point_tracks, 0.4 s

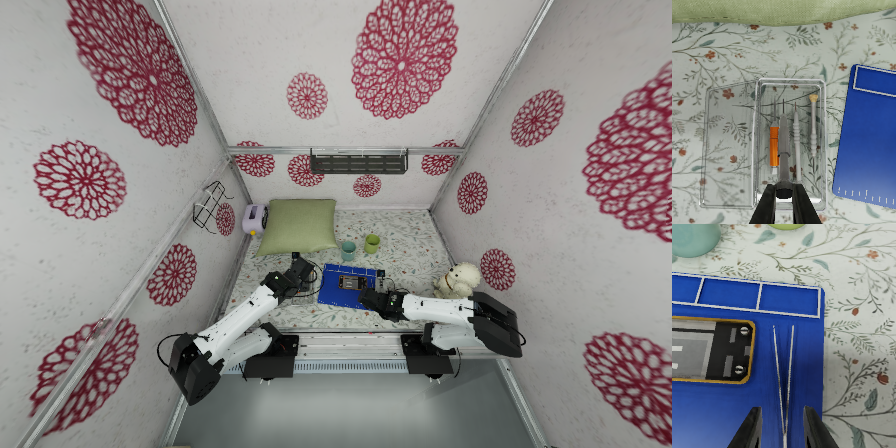R 180 296 832, 3 -2 100, 100 2 -3, 28. L -158 234 783, -6 17 98, 100 -1 6, 14. Camera 887, 1 -66 -75
0: (382.6, 302.7, 0.712)
1: (371.2, 290.7, 0.833)
2: (382.1, 291.0, 0.831)
10: (293.4, 284.5, 0.665)
11: (302.2, 280.0, 0.784)
12: (294.1, 280.3, 0.782)

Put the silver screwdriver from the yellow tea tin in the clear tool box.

0: (382.6, 302.7, 0.712)
1: (371.2, 290.6, 0.833)
2: (382.2, 291.0, 0.831)
10: (292.1, 285.0, 0.661)
11: (300.0, 279.5, 0.780)
12: (295.1, 279.7, 0.779)
